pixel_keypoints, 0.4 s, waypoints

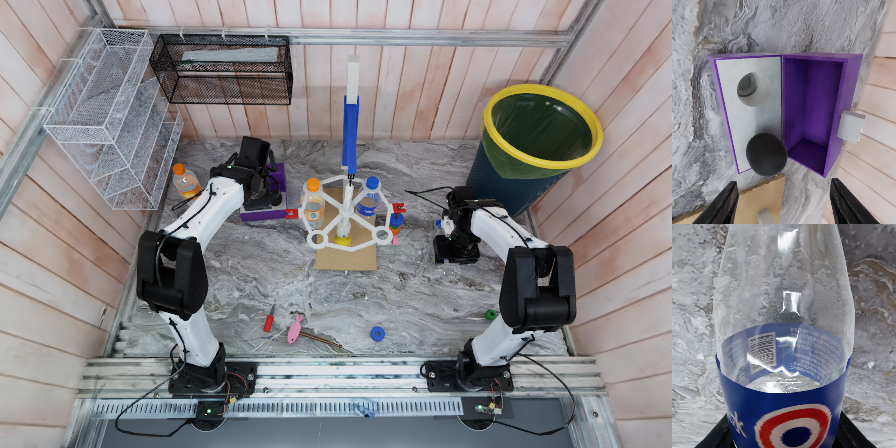R 303 101 989, 0 52 86, 100 -1 1, 51. L -204 -92 990, -5 -2 100, -10 -99 -2, 60. Camera 947, 1 -50 -86

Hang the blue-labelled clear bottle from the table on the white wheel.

R629549427609572444622572442 L415412523421398521424446520
